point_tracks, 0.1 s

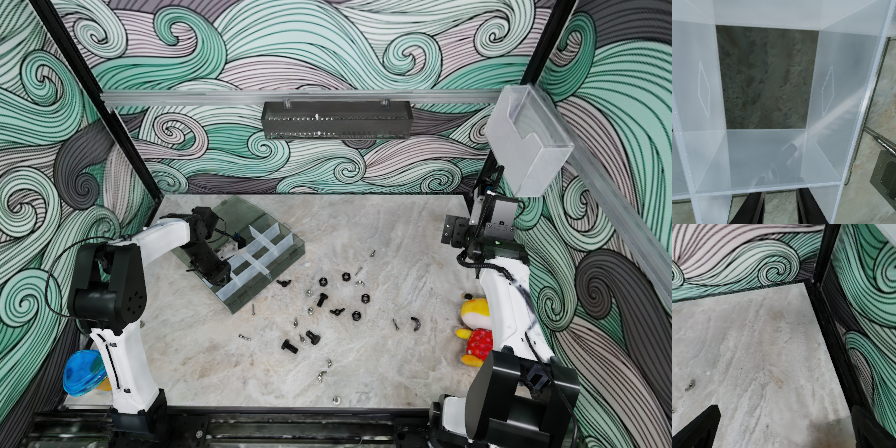R 325 12 799, 16 -17 97, 98 15 -14, 92. L -322 164 946, 18 66 73, 77 37 -53, 22. Camera 866, -1 -64 -76
0: (483.7, 239.6, 0.683)
1: (446.6, 225.4, 0.807)
2: (494.3, 232.6, 0.792)
10: (203.8, 256.5, 0.858)
11: (228.0, 284.6, 0.935)
12: (219.5, 278.0, 0.957)

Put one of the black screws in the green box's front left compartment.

0: (483.6, 239.7, 0.683)
1: (446.5, 225.5, 0.807)
2: (494.2, 232.7, 0.792)
10: (199.5, 241.4, 0.799)
11: (226.2, 270.9, 0.880)
12: (217.2, 264.3, 0.900)
